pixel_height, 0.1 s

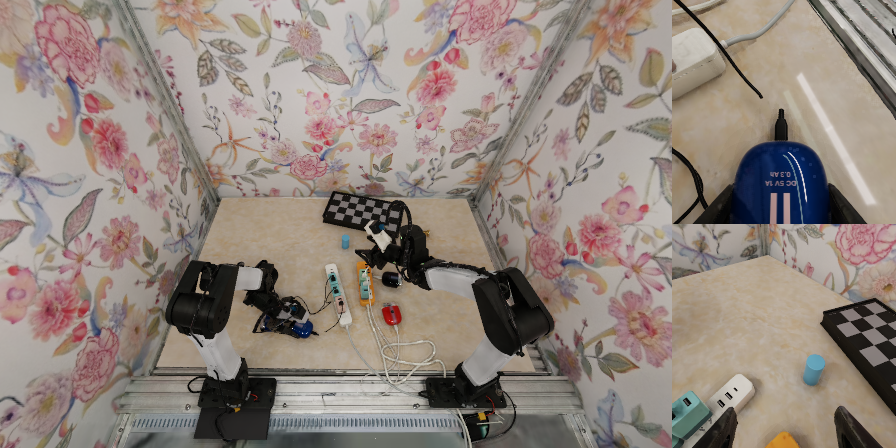R 86 736 528, -73 37 57, 62 1 79, 65. L -117 869 314, 69 66 -30, -39 0 -92, 57. Camera 890, -1 77 64, 100 1 0

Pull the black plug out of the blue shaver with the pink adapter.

R350246155500477501489 L298320053499498501490
